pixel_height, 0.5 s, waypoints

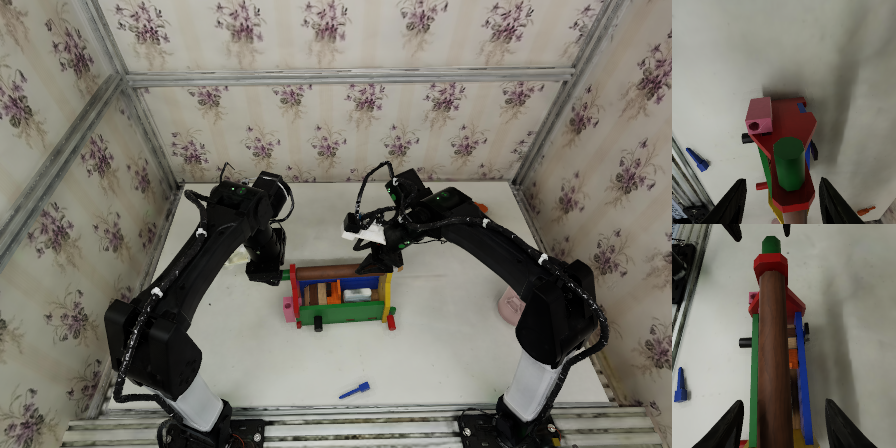R 54 670 461, -69 72 -3, -3 1 100, 58. L -130 669 429, 10 99 10, -1 -10 100, 53. Camera 875, 0 77 64, 100 0 0

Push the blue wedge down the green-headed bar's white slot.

R393243251501507503501 L276273221510519498501
